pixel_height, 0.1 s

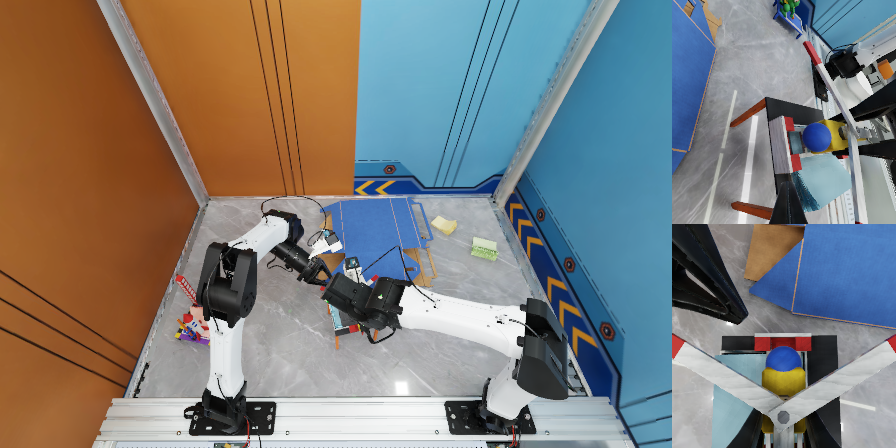R 38 731 358, -12 85 51, 98 1 22, 28. L -19 741 424, 80 44 -41, -2 -67 -74, 0. Camera 875, -1 76 65, 100 1 0

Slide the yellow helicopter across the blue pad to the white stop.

R355305145499499499518
